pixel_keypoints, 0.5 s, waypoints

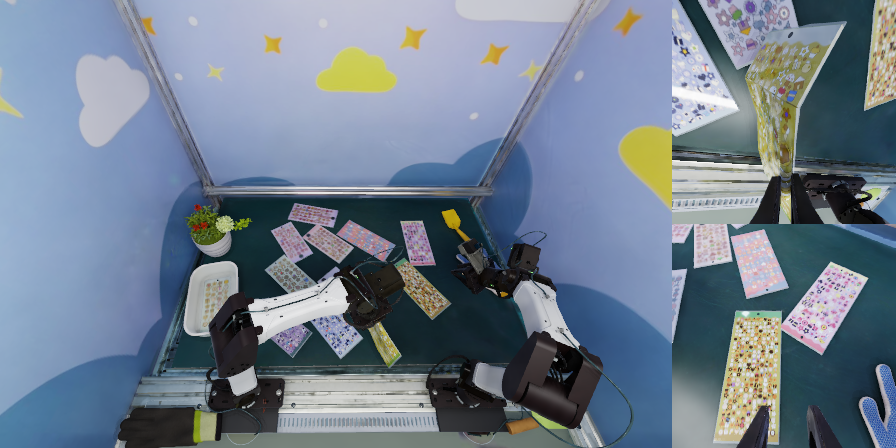R 379 143 848, -45 -5 89, 81 -44 38, 28. L 109 259 761, 28 54 79, 88 -47 1, 9. Camera 893, 1 -64 -77

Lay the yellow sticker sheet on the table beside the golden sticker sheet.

R659582500617573502625564498 L562612611570622602564627603
